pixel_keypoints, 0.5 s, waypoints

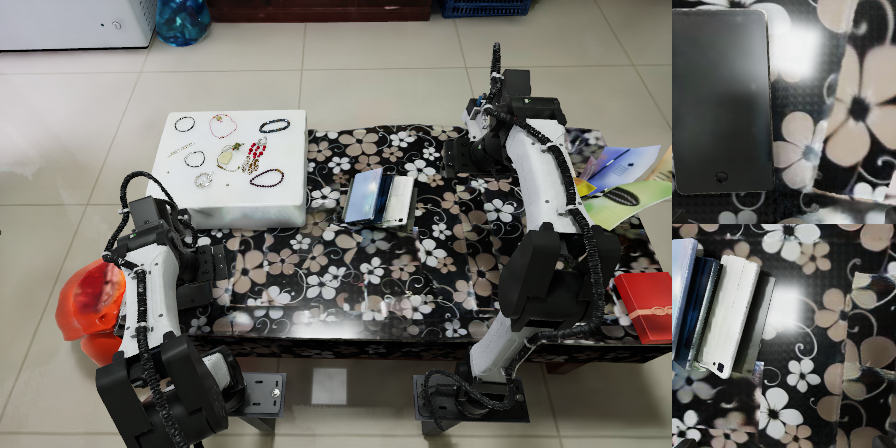R 253 -106 821, -14 18 97, 99 1 14, 76. L -273 100 834, 4 26 97, 98 -22 2, 90. Camera 852, -2 -54 -84

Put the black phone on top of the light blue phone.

R656389500602420499649422500 L333571538382584534326600525
